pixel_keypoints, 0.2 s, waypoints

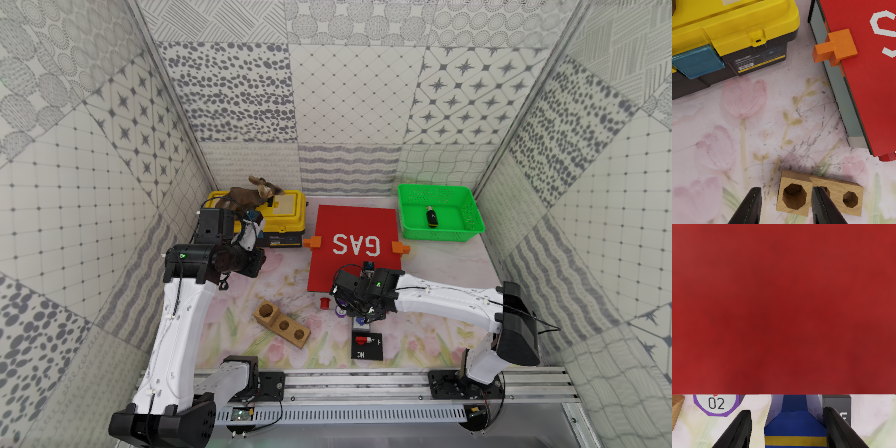R 76 240 784, -5 37 93, 99 12 1, 46. L -206 87 703, 18 10 98, 94 26 -20, 33. Camera 886, 2 -63 -77

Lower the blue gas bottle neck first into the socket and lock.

R534620503518625502537628502 L395552500431555499411545501
